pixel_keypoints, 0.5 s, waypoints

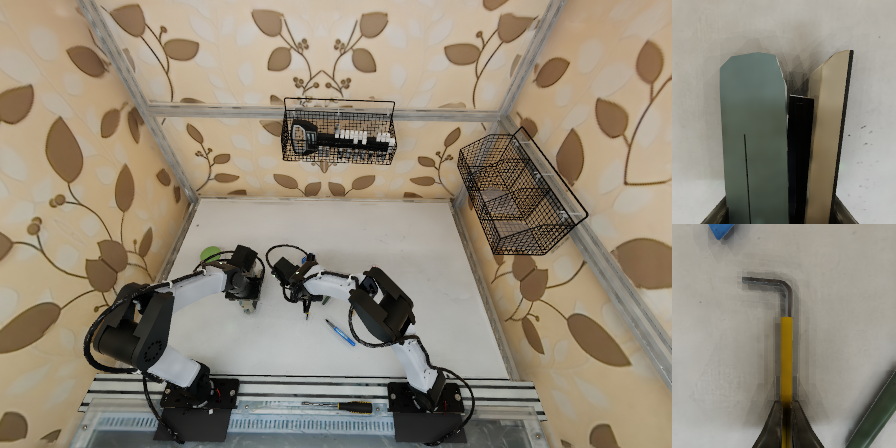R -88 233 952, 2 31 95, 100 5 -4, 7. L -289 235 940, 0 42 91, 100 1 0, 51. Camera 902, 1 -63 -77

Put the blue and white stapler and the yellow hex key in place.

R470595498466600499482602498 L404591500431602500401602500
